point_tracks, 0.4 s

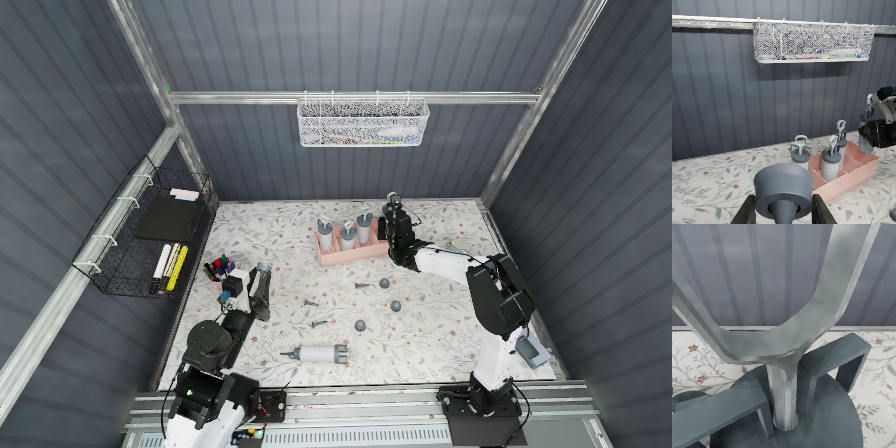R 179 -19 979, -1 -46 89, 100 -3 -1, 43. L -171 116 660, 28 -78 57, 96 21 -18, 31. Camera 900, 0 -64 -77
0: (395.9, 235.9, 0.873)
1: (379.8, 218.6, 0.979)
2: (398.5, 217.9, 0.979)
10: (235.9, 326.7, 0.592)
11: (271.1, 277.8, 0.655)
12: (250.5, 272.4, 0.664)

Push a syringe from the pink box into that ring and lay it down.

0: (402.4, 231.3, 0.821)
1: (385.9, 219.8, 0.935)
2: (400.2, 222.4, 0.939)
10: (246.5, 320.3, 0.608)
11: (282.4, 276.3, 0.674)
12: (267.4, 270.7, 0.683)
